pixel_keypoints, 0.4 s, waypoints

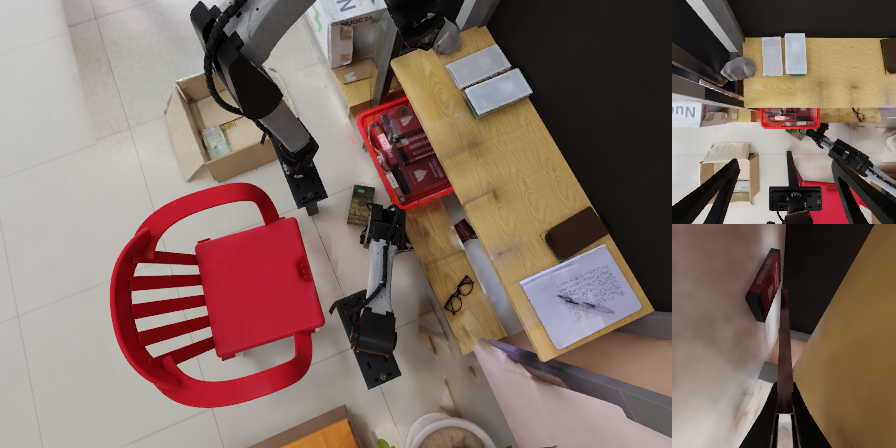R 297 83 1142, 97 18 15, 21 -37 -91, 12. L 143 -357 551, 44 1 90, 38 90 -20, 93. Camera 1232, 0 -20 -98

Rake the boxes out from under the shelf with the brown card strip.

R543522500572528502575526511 L562135500
